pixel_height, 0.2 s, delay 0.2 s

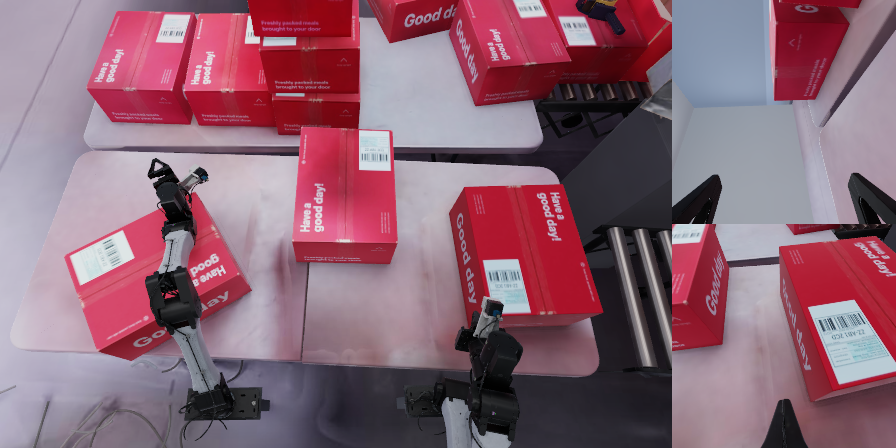R 343 961 203, 15 55 82, 98 1 -18, 0. L -524 1039 659, -50 13 86, 8 99 -10, 94. Camera 1248, 1 91 42, 100 -1 0

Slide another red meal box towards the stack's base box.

R476316287 L174180190487506497501
